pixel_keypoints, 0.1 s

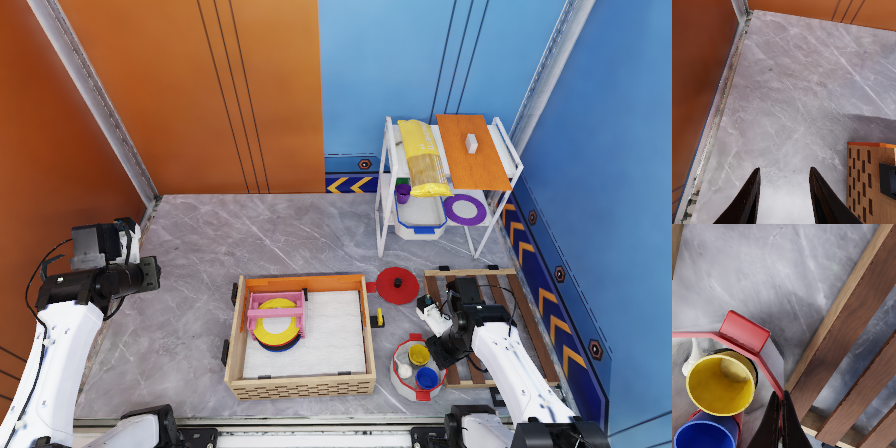R 237 294 827, -10 52 85, 88 -34 32, 3. L -406 105 777, -11 3 99, 98 -15 11, 40. Camera 891, -1 -65 -76

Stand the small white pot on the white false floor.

R629665437604687447610683444 L286582500326569500300576501
